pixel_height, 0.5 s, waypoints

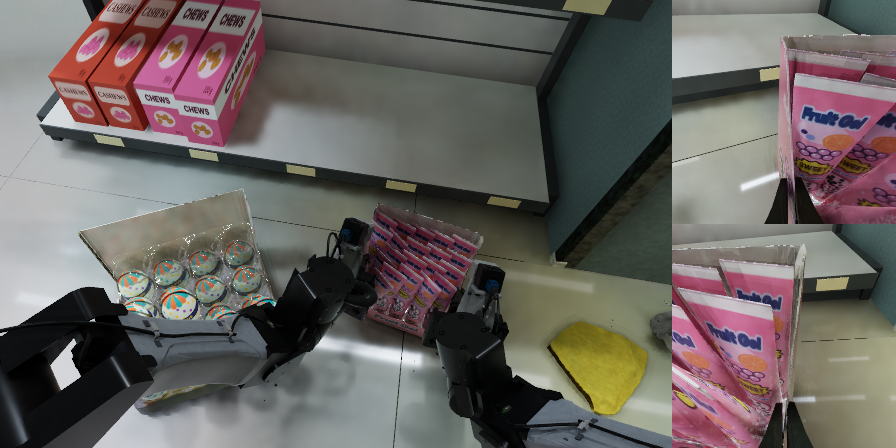R 210 625 295, 14 39 91, 98 7 -18, 5. L 65 623 351, 49 38 78, 86 -7 -51, 7. Camera 641, 3 83 56, 100 -4 0

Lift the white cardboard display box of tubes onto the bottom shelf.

R467274071499494501498 L364248055496500504497
